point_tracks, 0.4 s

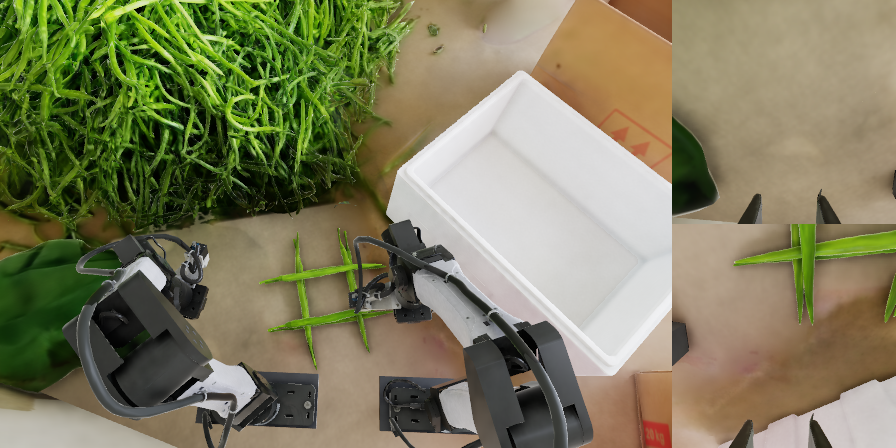R 142 165 838, 4 40 92, -9 -91 40, 29. L -306 173 876, 1 37 93, 97 21 -10, 29. Camera 1030, -1 -35 -94
0: (413.5, 290.1, 0.728)
1: (407.3, 317.0, 0.828)
2: (403.6, 293.1, 0.848)
10: (170.6, 293.2, 0.764)
11: (203.4, 307.6, 0.873)
12: (181.7, 302.3, 0.878)

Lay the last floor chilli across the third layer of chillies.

0: (465.7, 277.8, 0.687)
1: (452.2, 305.2, 0.790)
2: (445.0, 280.5, 0.808)
10: (170.5, 293.2, 0.764)
11: (203.3, 307.7, 0.873)
12: (181.5, 302.3, 0.878)
